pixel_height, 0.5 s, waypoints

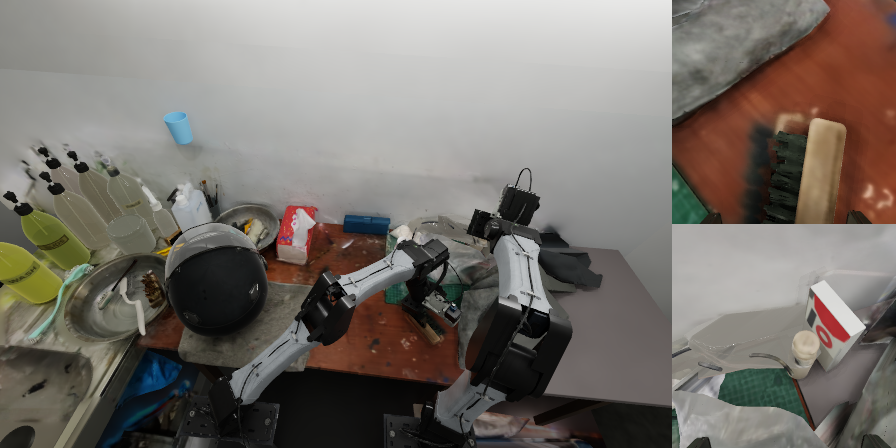R 441 591 548, 33 63 70, 91 -1 -41, 72. L 285 778 374, 42 86 -30, -75 13 -65, 62. Camera 837, 2 73 68, 100 -3 0

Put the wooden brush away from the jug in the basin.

R490226246500500500501 L426323023497500506501
